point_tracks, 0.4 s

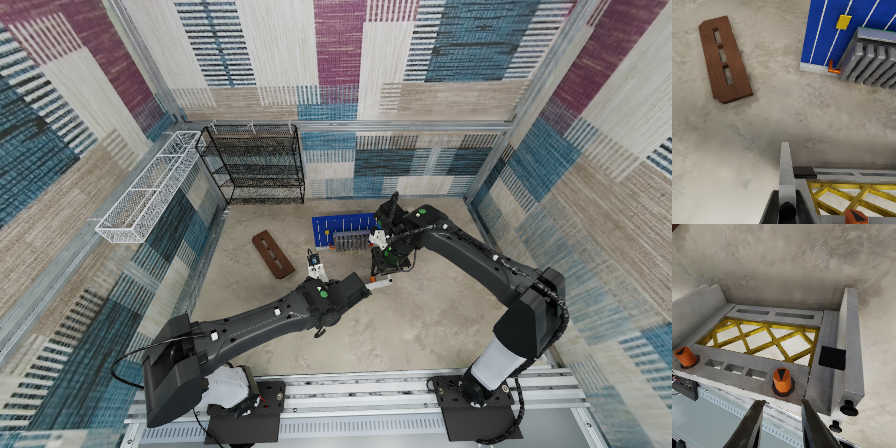R 124 143 693, -31 64 71, 92 1 39, 27. L -50 190 692, -18 -2 98, 96 -23 17, 10. Camera 799, -1 -63 -77
0: (398.0, 249.8, 0.608)
1: (371.1, 273.1, 0.684)
2: (384.6, 272.0, 0.702)
10: (324.6, 302.2, 0.574)
11: (324.1, 286.9, 0.695)
12: (314.2, 289.7, 0.690)

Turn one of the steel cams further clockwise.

0: (397.0, 252.9, 0.599)
1: (370.1, 274.2, 0.680)
2: (383.0, 270.7, 0.701)
10: (324.6, 302.3, 0.574)
11: (323.1, 287.2, 0.694)
12: (315.3, 289.4, 0.690)
